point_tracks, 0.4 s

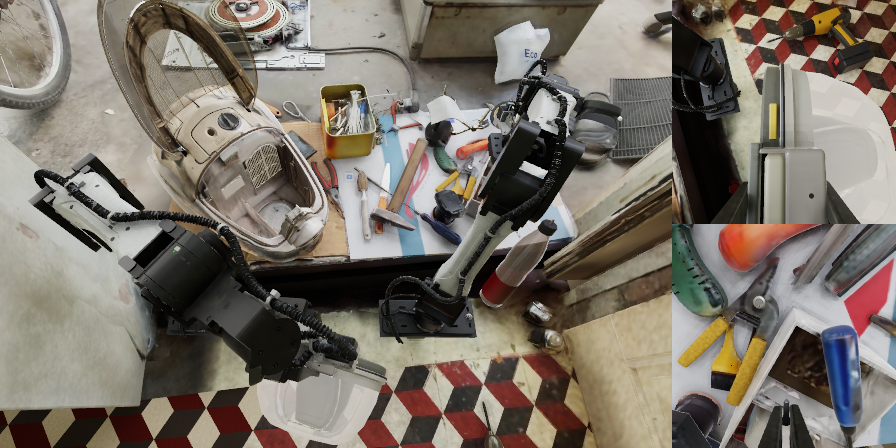R 392 -142 917, -3 36 93, 100 2 3, 6. L -29 187 536, 55 52 65, -28 85 -45, 42. Camera 842, 2 -46 -89
0: (521.7, 137.5, 0.805)
1: (492.2, 165.6, 0.916)
2: (502.5, 165.9, 0.917)
10: (257.9, 326.2, 0.458)
11: (309.0, 378.1, 0.522)
12: (322.3, 334.0, 0.550)

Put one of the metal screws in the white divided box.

0: (520.9, 139.9, 0.811)
1: (492.9, 166.9, 0.923)
2: (501.2, 166.9, 0.924)
10: (257.9, 326.3, 0.458)
11: (311.2, 371.1, 0.526)
12: (320.3, 340.4, 0.546)
